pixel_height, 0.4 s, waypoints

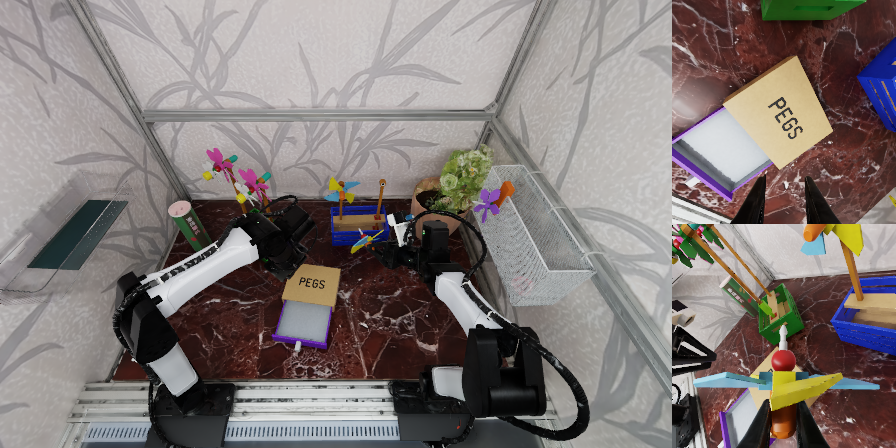R 102 662 472, -80 34 50, 60 55 58, 17. L -119 683 421, 9 95 29, 61 -28 74, 25. Camera 878, 0 76 65, 100 0 0

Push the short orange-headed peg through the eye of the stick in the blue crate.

R385239226480519488483 L299254177528488518493
